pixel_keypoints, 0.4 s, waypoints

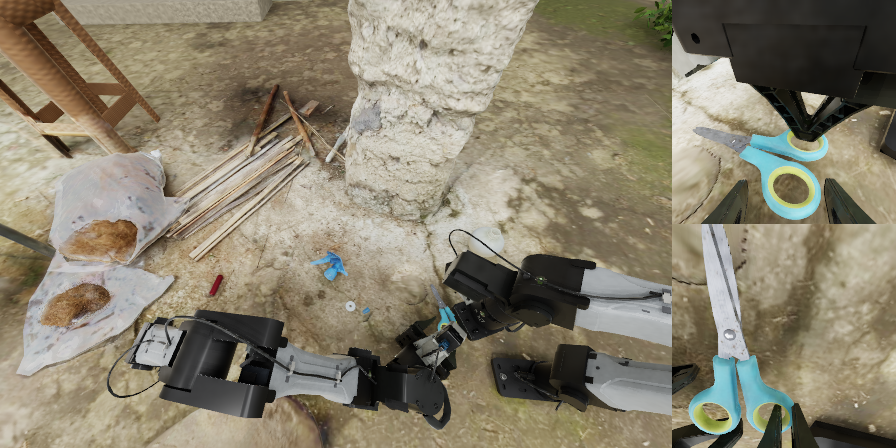R 285 215 522, 5 54 84, 95 -27 12, 8. L 232 235 524, 78 -33 53, 59 68 -43, 55. Camera 622, -4 -53 -84

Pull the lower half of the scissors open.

R658627500626649501634645499 L573714498622687494593637500
